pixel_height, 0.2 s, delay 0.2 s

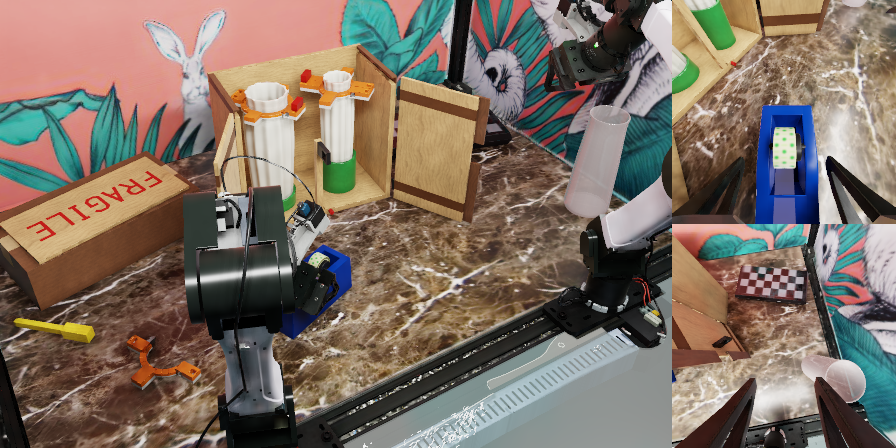R 376 524 1035, -21 80 57, 94 0 35, 63. L -40 741 803, 46 65 60, 79 0 -61, 89. Camera 797, 0 62 78, 100 0 0

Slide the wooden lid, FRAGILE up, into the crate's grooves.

R567083273500500500501 L297278102489502498499
